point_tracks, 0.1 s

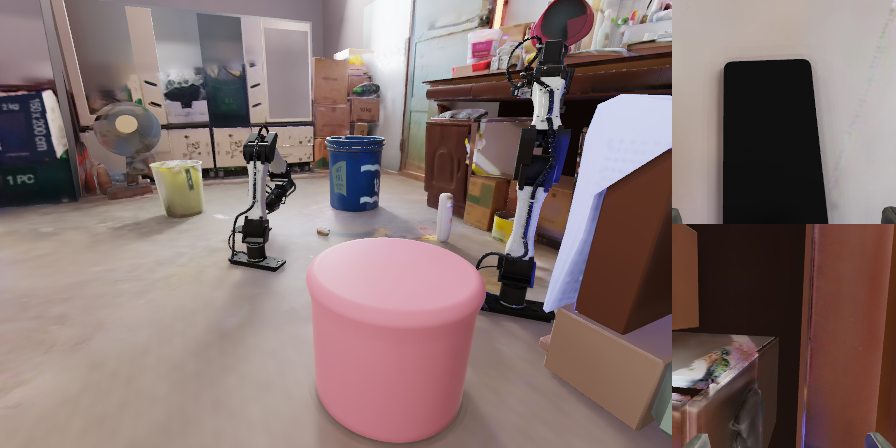R 682 -391 1012, 72 -10 68, 10 -97 -24, 74. L -340 -35 1482, -64 67 36, 25 -26 93, 94. Camera 512, 0 -95 -32
0: (549.9, 87.7, 0.930)
1: (557.3, 111.0, 1.023)
2: (565.3, 78.2, 1.001)
10: (275.0, 197.2, 1.439)
11: (265.1, 213.2, 1.535)
12: (253.2, 219.4, 1.429)

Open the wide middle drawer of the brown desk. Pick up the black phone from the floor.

0: (552.1, 81.0, 0.920)
1: (560.8, 100.9, 1.013)
2: (567.3, 67.3, 0.985)
10: (274.4, 201.8, 1.446)
11: (262.4, 215.9, 1.540)
12: (252.0, 223.3, 1.434)
